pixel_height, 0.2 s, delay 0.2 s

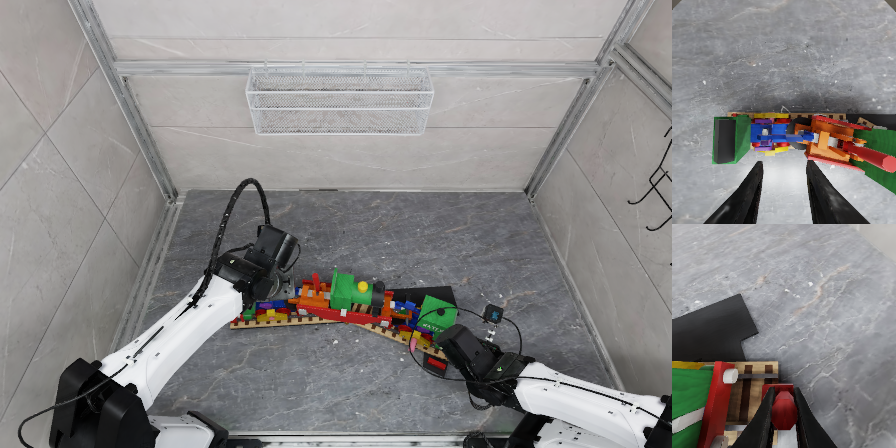R 322 836 343, 28 69 67, 92 0 -39, 18. L -128 714 425, 0 86 50, 100 -5 8, 42. Camera 888, 1 77 64, 100 -1 0

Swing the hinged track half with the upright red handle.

R475345052497501501488 L274284174500500500501
